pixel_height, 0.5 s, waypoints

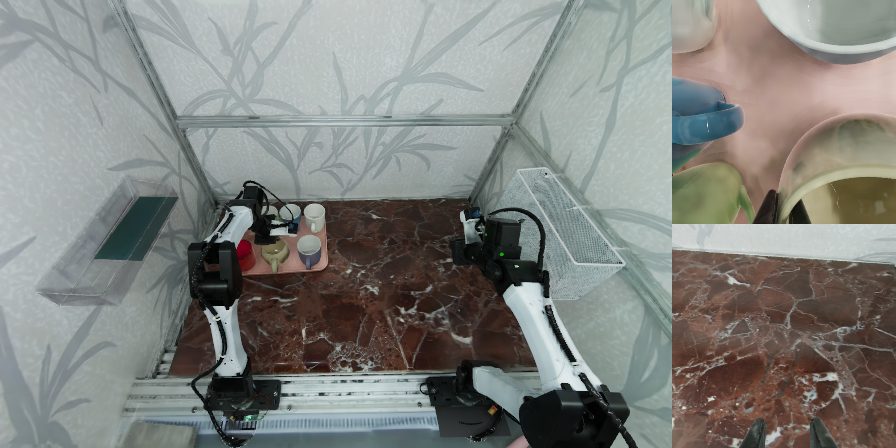R 348 646 465, -9 64 76, 99 0 11, 23. L -218 798 604, 27 92 28, -3 30 -95, 7. Camera 889, 0 77 64, 100 0 0

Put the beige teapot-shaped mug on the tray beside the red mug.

R457244242500501500501 L277240079499502500493
